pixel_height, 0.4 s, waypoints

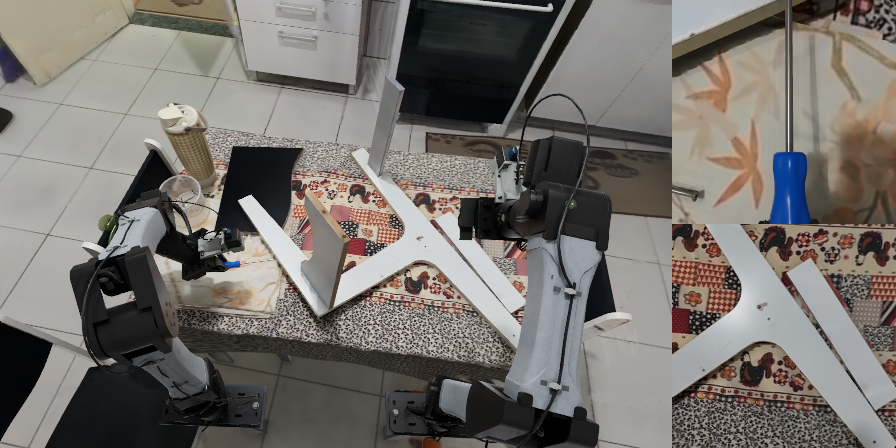R 282 582 358, 1 88 48, 100 0 -2, 92. L -240 821 379, 50 86 9, 19 -1 -98, 17. Camera 891, 2 86 51, 100 -2 0

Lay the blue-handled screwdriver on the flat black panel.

R488222309 L242226081504444500494
